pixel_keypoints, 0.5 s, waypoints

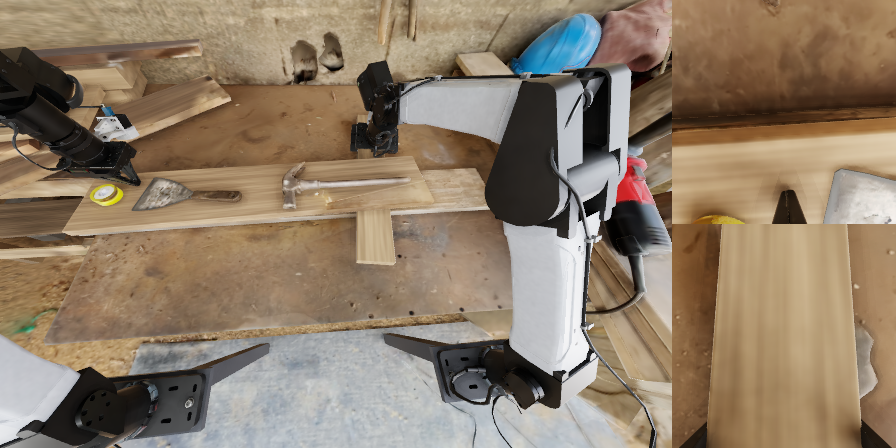R 104 -232 590, 0 -7 100, 100 6 0, 80. L -469 -100 456, -5 39 92, 100 -2 6, 0. Camera 451, 4 -44 -90

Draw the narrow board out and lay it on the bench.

R553357479536382487556381479 L255395569312451546304452547
